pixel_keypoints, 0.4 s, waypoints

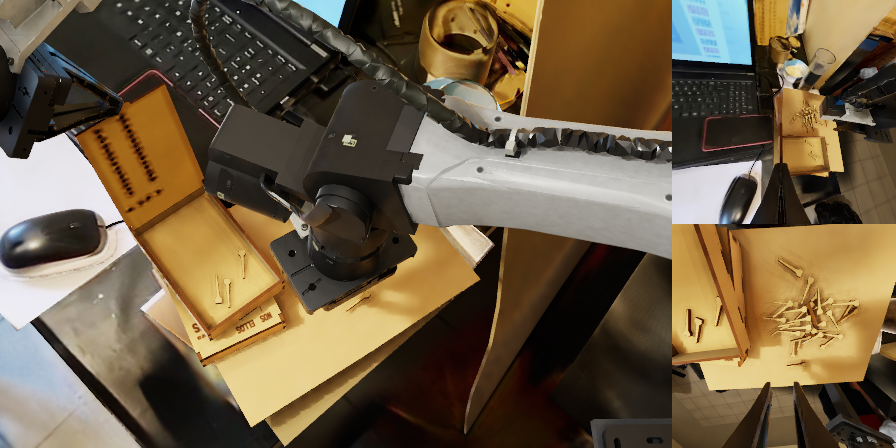R 0 50 684, -7 37 93, 85 -46 25, 24. L -183 -96 616, 65 3 76, 61 58 -55, 3. Camera 748, 0 -43 -90

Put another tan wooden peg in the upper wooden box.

R520513521494600520530567517 L128281500277329502266312498
